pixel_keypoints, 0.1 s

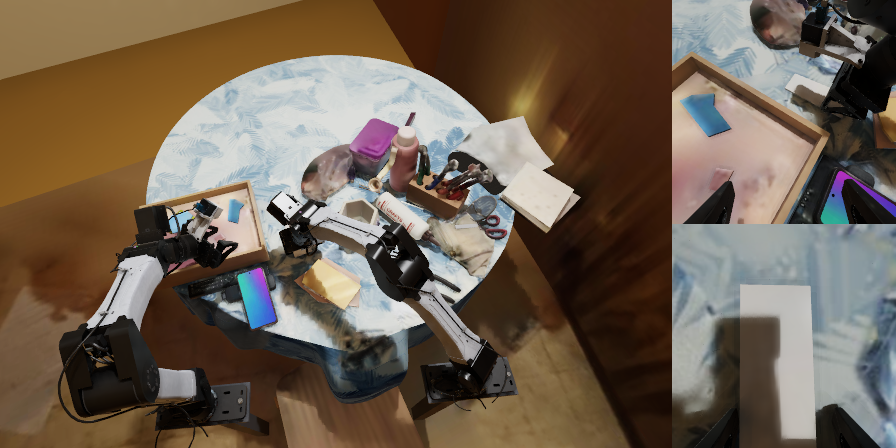R -100 51 1071, -13 24 96, 93 -30 20, 65. L -281 36 929, 53 -16 84, 77 50 -39, 74. Camera 942, -2 -54 -84

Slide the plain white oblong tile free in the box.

R468510497450528495478516499 L347536500400535501377508498
